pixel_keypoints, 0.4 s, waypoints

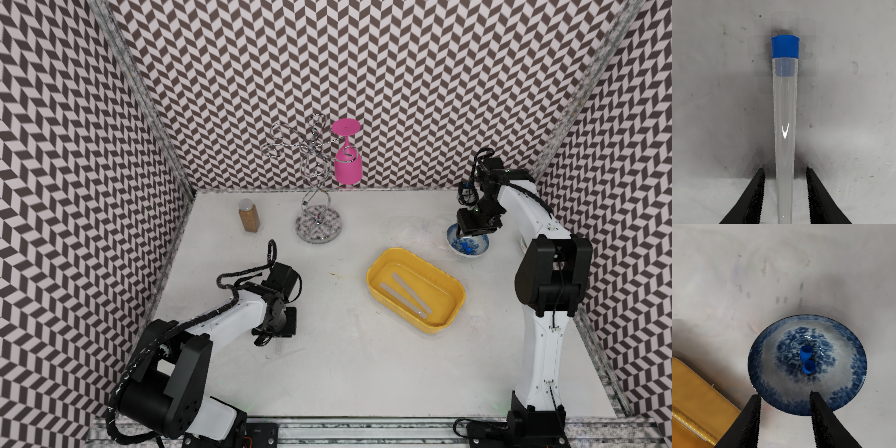R 363 27 978, -8 50 86, 98 -10 15, 42. L -142 267 894, 1 49 87, 100 -1 -1, 35. Camera 878, -1 -63 -78

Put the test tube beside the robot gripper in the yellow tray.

R641479467604517456627520466 L437640508454657507436658507
